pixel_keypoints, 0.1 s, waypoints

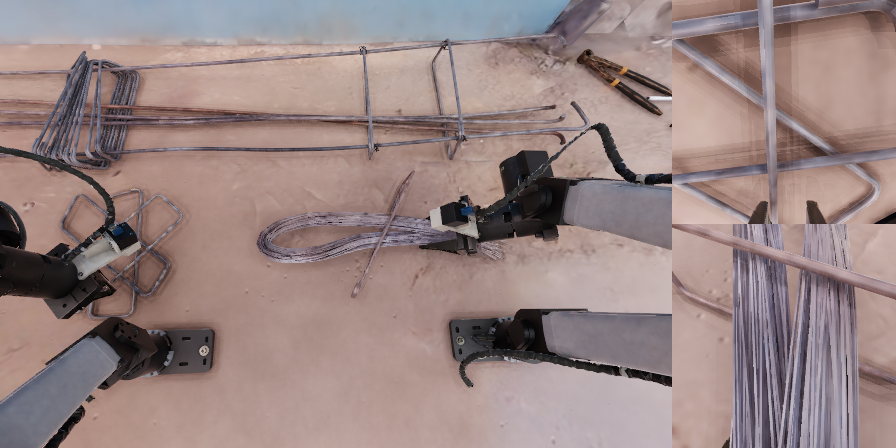R 167 21 550, -83 18 53, -3 -96 28, 42. L -406 110 514, -1 32 95, 73 65 -21, 21. Camera 567, 3 -28 -96

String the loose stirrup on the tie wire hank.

R659499502588523511587508489 L216576544282599538270579534
